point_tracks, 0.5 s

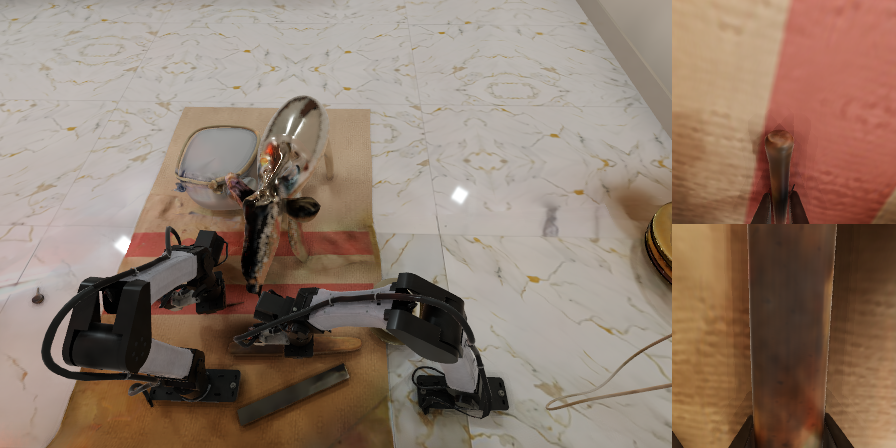R -98 297 887, -18 56 81, -4 -83 56, 38. L -310 214 951, -4 57 82, -23 -81 55, 10. Camera 928, -1 -55 -83
0: (301.3, 329.6, 0.790)
1: (295.9, 357.5, 0.871)
2: (296.5, 333.6, 0.904)
10: (206.2, 285.7, 0.853)
11: (217.7, 300.1, 0.959)
12: (218.2, 310.6, 0.943)

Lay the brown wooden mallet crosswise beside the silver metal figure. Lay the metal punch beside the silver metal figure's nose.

0: (301.7, 329.1, 0.791)
1: (296.0, 361.4, 0.866)
2: (297.1, 328.6, 0.911)
10: (206.6, 286.0, 0.855)
11: (217.5, 296.7, 0.967)
12: (218.6, 315.5, 0.938)
